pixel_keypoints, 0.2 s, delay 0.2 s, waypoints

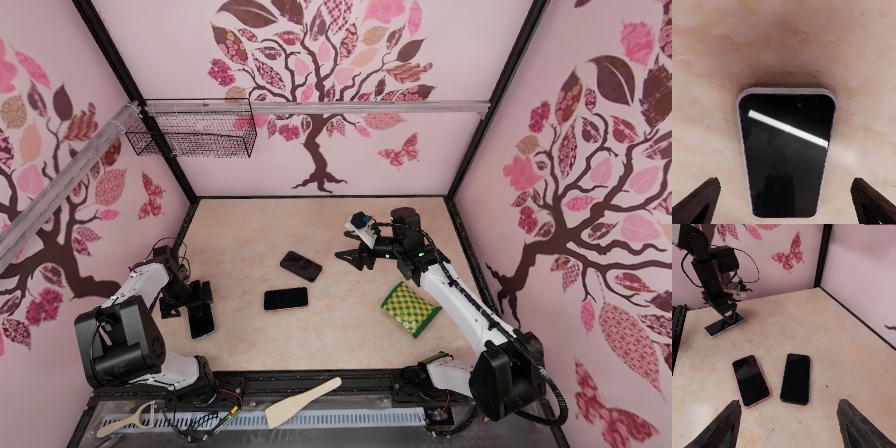R 22 56 742, -88 -2 47, 34 -73 60, 67. L -447 260 857, -1 62 79, 90 -33 27, 93. Camera 877, 0 -64 -77

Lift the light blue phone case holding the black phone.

R550535502504549504512515498 L343603499379618495341640495
